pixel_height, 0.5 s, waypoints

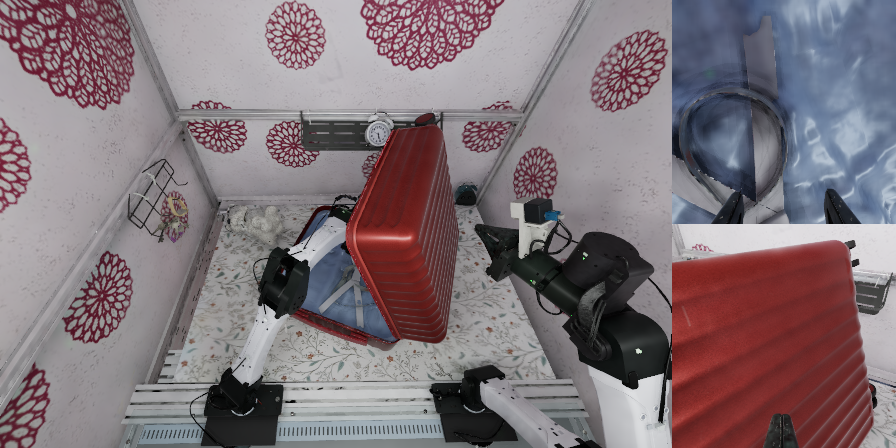R 282 411 339, -45 18 88, 89 0 46, 0. L 109 798 530, 39 92 8, 72 -25 -65, 48. Camera 891, 1 76 65, 100 -1 0

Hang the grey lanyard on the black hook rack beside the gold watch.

R481230479500500500500 L371254108506504493499
